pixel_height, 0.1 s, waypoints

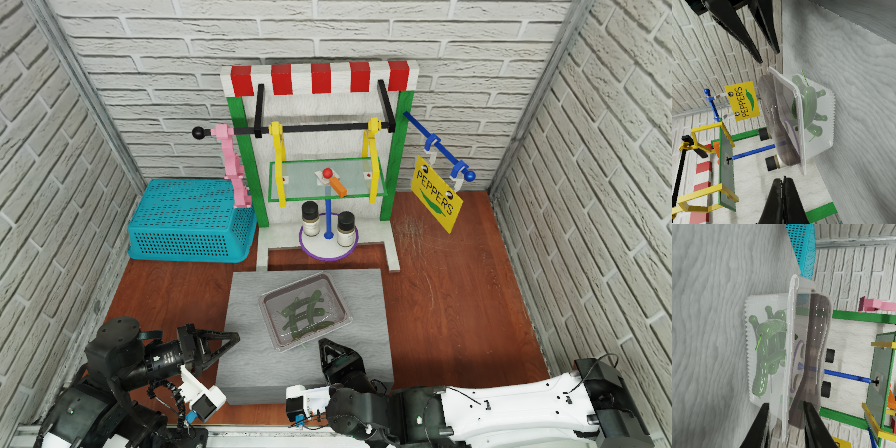R -14 696 253, -49 33 81, -18 -94 28, 23. L -188 670 261, 86 27 44, -29 96 -1, 0. Camera 903, 1 78 62, 100 -1 0

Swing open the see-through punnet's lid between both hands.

R327349210499500501501 L232340233499500499500
